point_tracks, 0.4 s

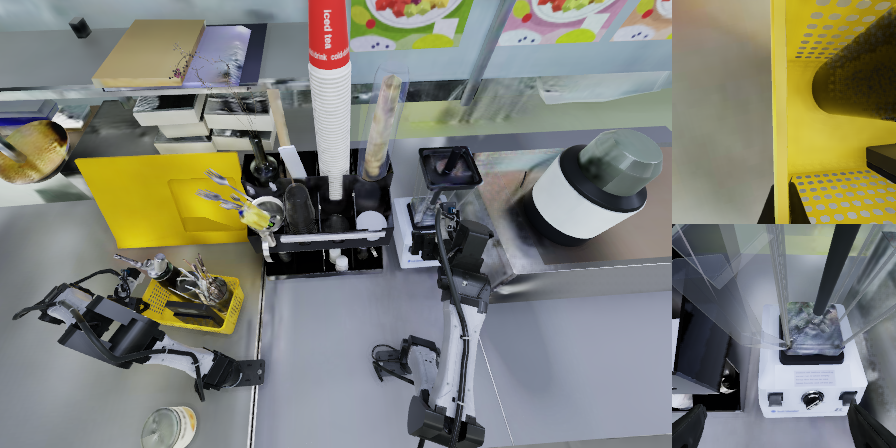R 256 24 756, -2 -40 92, 100 -4 1, 92. L -596 258 881, 19 22 96, 98 5 -20, 5. Camera 974, -1 -53 -85
0: (449.3, 255.7, 0.646)
1: (410.9, 234.0, 0.755)
2: (452.5, 232.2, 0.756)
10: (107.8, 309.5, 0.766)
11: (148.1, 307.1, 0.878)
12: (141.4, 306.2, 0.883)

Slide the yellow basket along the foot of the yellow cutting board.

10: (98.6, 300.0, 0.779)
11: (139.7, 297.9, 0.892)
12: (134.5, 297.7, 0.896)
